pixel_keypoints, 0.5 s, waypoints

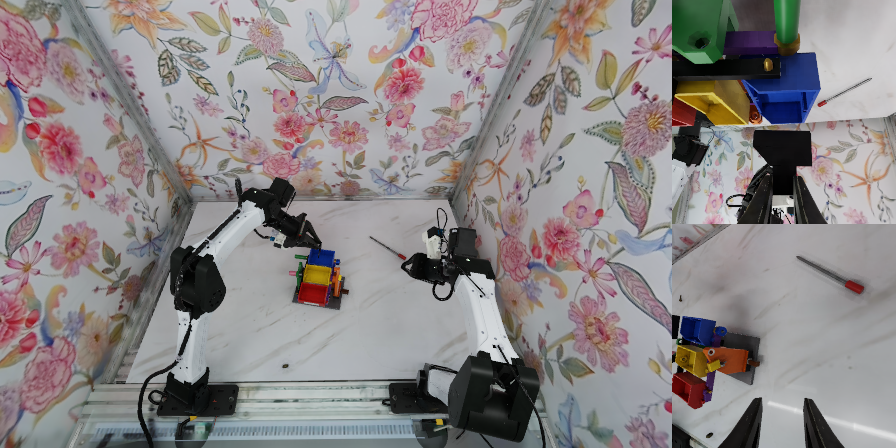R 213 126 819, -44 9 89, 86 31 39, 31. L -62 60 870, 72 52 47, 17 -78 60, 17. Camera 901, 0 -64 -77

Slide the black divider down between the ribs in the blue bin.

R605569500 L448499506481525493480533504
